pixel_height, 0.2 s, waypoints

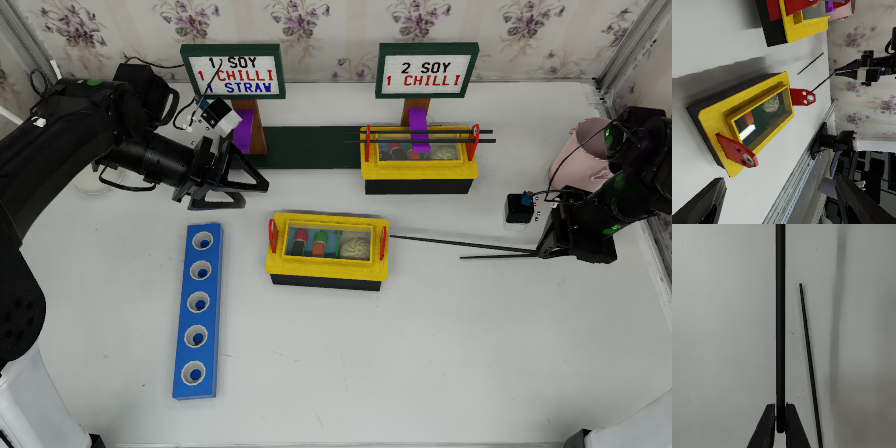R 310 619 304, -28 96 1, 12 2 99, 6. L -128 550 361, 83 55 -7, 53 -82 -22, 80. Camera 717, 0 87 49, 100 0 0

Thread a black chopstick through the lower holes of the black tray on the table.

R545245097502500500494 L247193166500500500501
